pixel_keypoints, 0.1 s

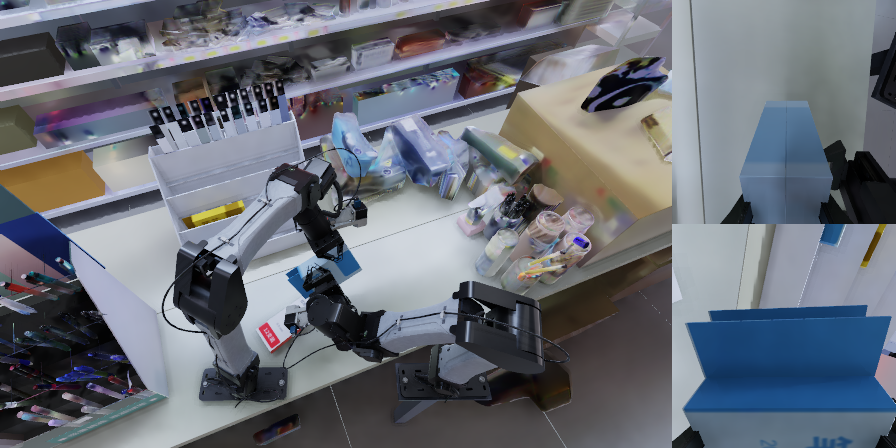R -37 130 839, -34 -54 77, -39 -67 -64, 86. L -2 68 821, 40 62 68, 35 58 -74, 36. Camera 886, -2 -56 -83

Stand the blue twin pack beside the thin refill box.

R501635500490592487478568514 L477495500500547516498539484
